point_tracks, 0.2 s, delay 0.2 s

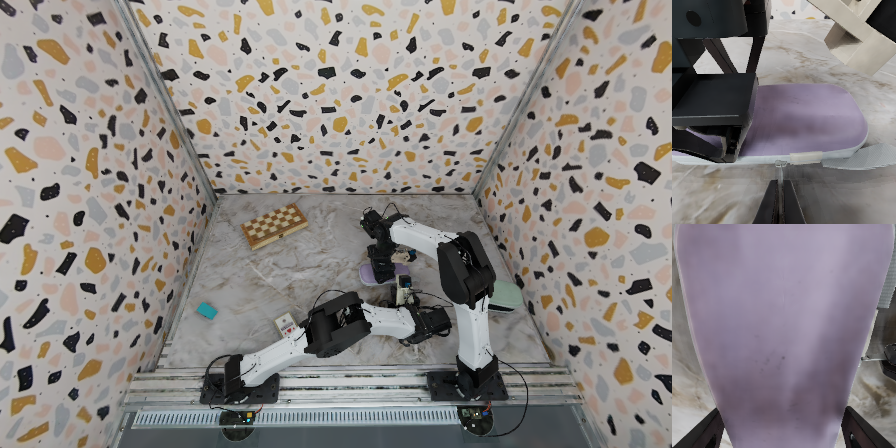R 143 161 953, -4 65 76, 15 75 -64, 78. L 193 218 922, -14 -47 87, 99 -9 10, 3. Camera 870, 1 -64 -77
0: (383.7, 250.7, 0.862)
1: (374.4, 259.0, 0.985)
2: (381.4, 283.7, 0.922)
10: (407.3, 317.3, 0.817)
11: (397.5, 289.4, 0.923)
12: (390.9, 290.2, 0.921)

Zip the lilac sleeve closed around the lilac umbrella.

0: (384.0, 251.5, 0.865)
1: (376.6, 264.6, 0.974)
2: (380.8, 279.0, 0.937)
10: (407.6, 317.3, 0.819)
11: (397.5, 289.5, 0.925)
12: (391.7, 290.2, 0.923)
